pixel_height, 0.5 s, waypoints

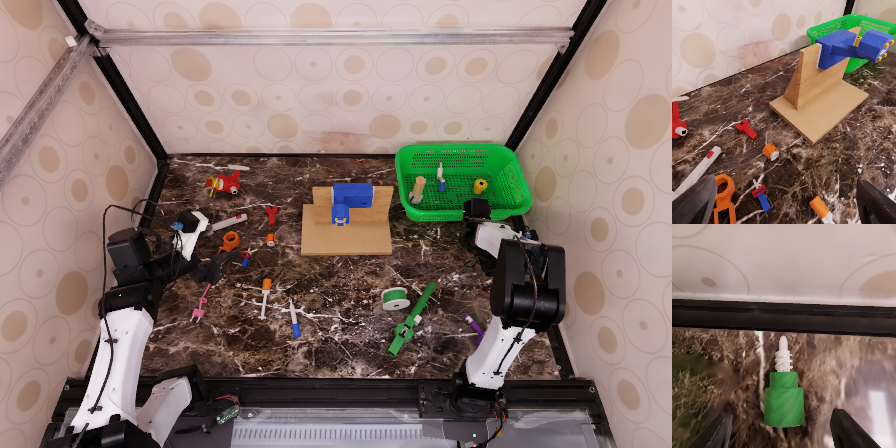R 459 873 434, 71 70 5, 4 3 -100, 63. L -259 690 385, 62 36 69, 75 -1 -66, 90. Camera 912, 0 85 53, 100 0 0

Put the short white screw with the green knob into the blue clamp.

R503263018498498503499 L220242222500500500499
